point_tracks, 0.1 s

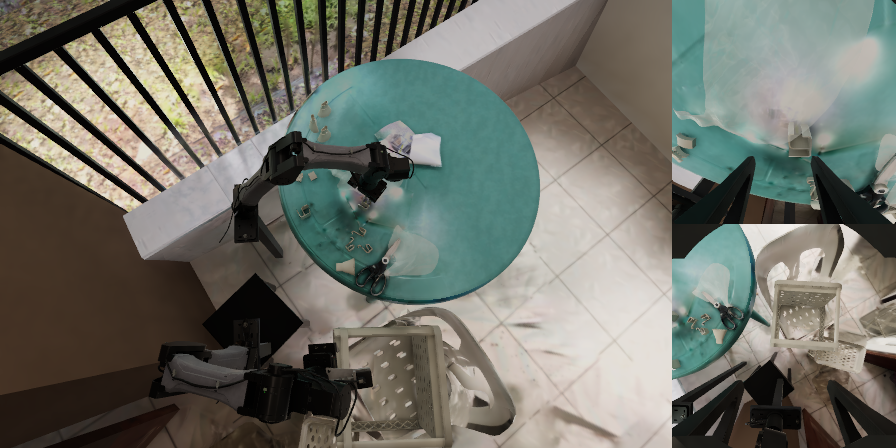R 2 337 804, 44 19 88, 10 96 -26, 92. L 94 -109 1181, -7 24 97, 80 60 -9, 61. Camera 1180, 0 -28 -96
0: (310.1, 384.0, 0.699)
1: (334.3, 347.0, 0.818)
2: (339.4, 400.0, 0.790)
10: (370.2, 178.0, 1.065)
11: (374.2, 198.3, 1.177)
12: (354.6, 184.0, 1.185)

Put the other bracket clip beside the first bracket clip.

0: (310.0, 384.0, 0.699)
1: (334.3, 347.0, 0.818)
2: (339.3, 400.0, 0.790)
10: (372.2, 180.9, 1.066)
11: (378.5, 201.6, 1.175)
12: (358.1, 188.5, 1.187)
